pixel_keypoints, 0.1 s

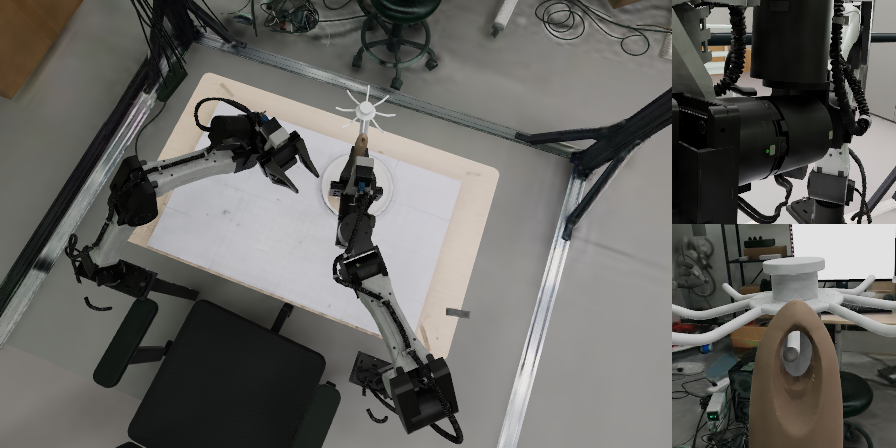R 47 -143 798, 11 -98 14, 99 12 6, 23. L -63 -89 795, 63 69 -35, -77 61 -19, 49. Camera 1093, 1 -26 -96

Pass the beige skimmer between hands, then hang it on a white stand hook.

R518477506520390506528392504 L435379500454451499483419501
